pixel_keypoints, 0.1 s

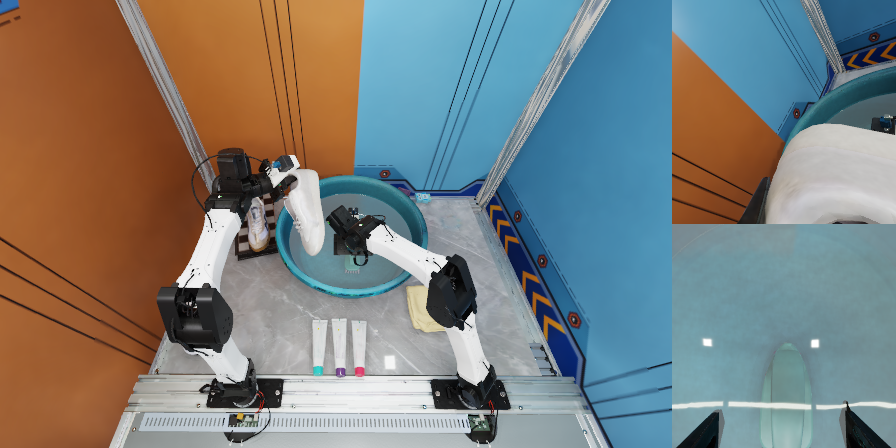R 54 76 930, 1 17 99, 100 0 -1, 80. L -107 -141 767, 78 -34 52, 43 90 -4, 17. Camera 882, 0 -64 -77

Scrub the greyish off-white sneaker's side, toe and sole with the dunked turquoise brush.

R518527498503533498529533498 L423443510464431510461423510
